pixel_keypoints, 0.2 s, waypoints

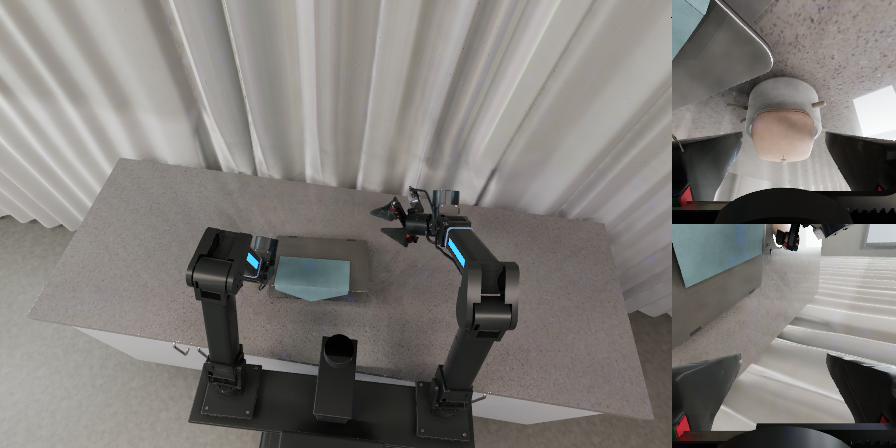R 118 -5 1025, -83 -7 55, -42 -57 -70, 80. L -277 126 1162, -46 1 89, -70 60 -38, 79. Camera 1128, 2 -52 -86

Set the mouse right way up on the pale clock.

R587502497550514501537480495 L422569492396581490424547494
